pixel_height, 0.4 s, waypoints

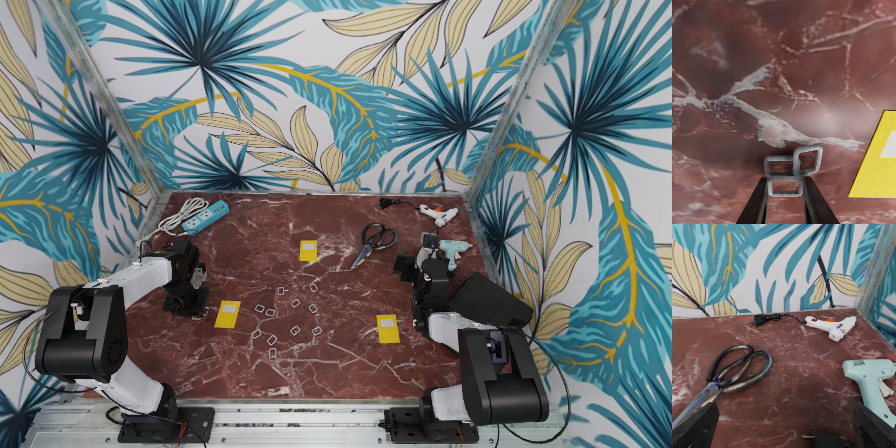R 245 749 512, 8 28 96, 100 2 -8, 92. L -367 861 375, -1 100 -2, 100 1 -1, 24. Camera 882, 2 77 63, 100 -2 0

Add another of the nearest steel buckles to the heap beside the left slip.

R417252133 L196313022500501500476
